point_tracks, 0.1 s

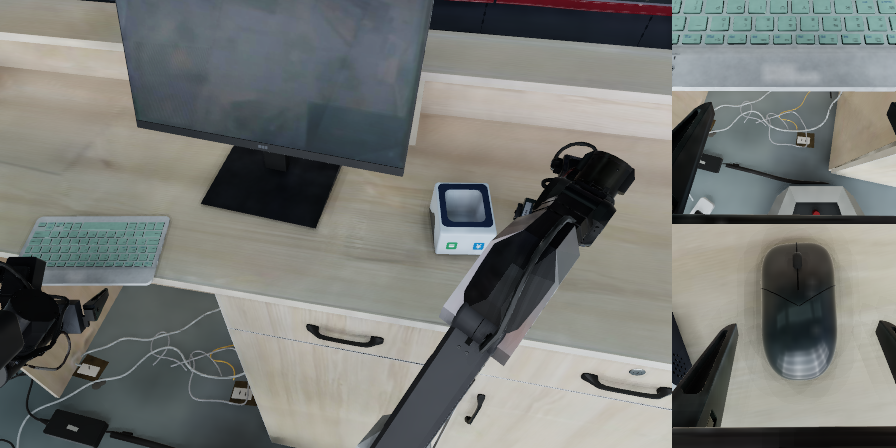R 362 -2 842, 21 1 98, 93 30 -20, 85. L -429 113 787, 1 -36 93, 100 -1 -2, 105. Camera 690, -1 -64 -77
0: (562.4, 221.9, 0.725)
1: (515.0, 214.1, 0.853)
2: (576.9, 232.1, 0.832)
10: (24.8, 336.8, 0.675)
11: (108.6, 293.8, 0.786)
12: (31.5, 294.2, 0.788)

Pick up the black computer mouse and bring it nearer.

0: (556.3, 222.5, 0.752)
1: (512.0, 215.3, 0.879)
2: (569.9, 231.7, 0.859)
10: (28.2, 324.4, 0.691)
11: (109.9, 284.8, 0.803)
12: (33.9, 284.9, 0.804)
